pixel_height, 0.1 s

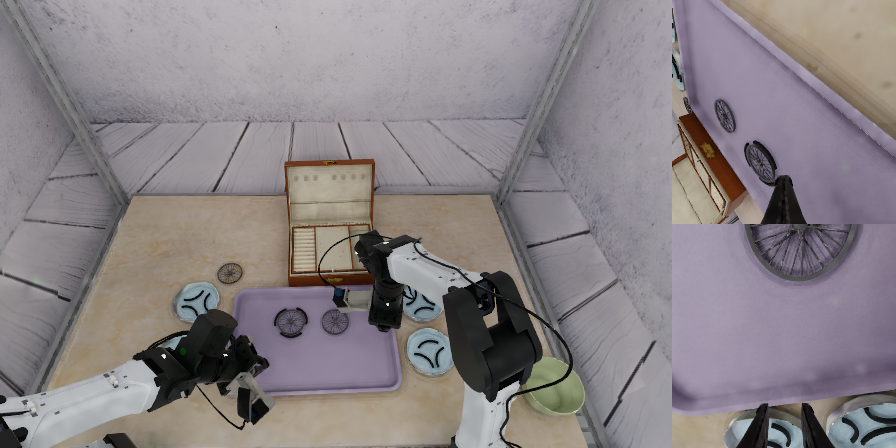R 116 812 417, 3 100 -4, 19 3 98, 25. L -142 806 322, 56 76 34, -65 65 -39, 0. Camera 869, 1 75 66, 100 -1 0

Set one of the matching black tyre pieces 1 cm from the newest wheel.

R401323068503487503499 L264364063
